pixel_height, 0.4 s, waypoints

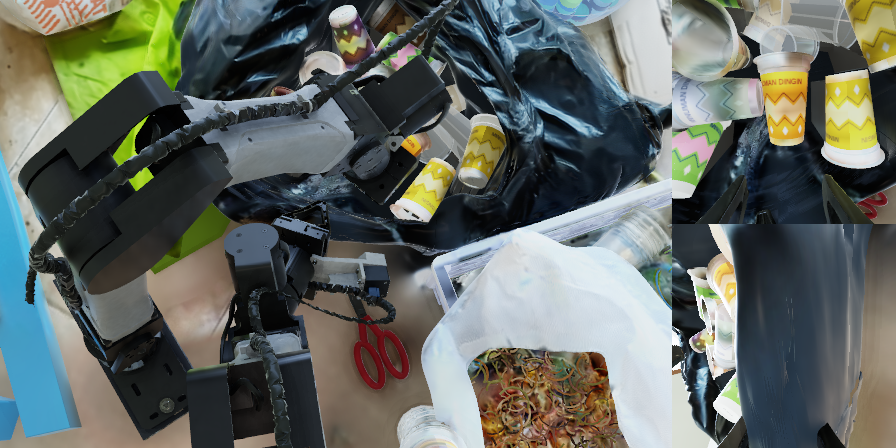R -23 948 241, 31 58 76, -13 81 -57, 34. L 43 892 294, 14 97 18, 76 1 -65, 53. Camera 1049, 0 97 24, 100 0 0

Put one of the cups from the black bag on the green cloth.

R318221100499500500497 L378171108501501500499
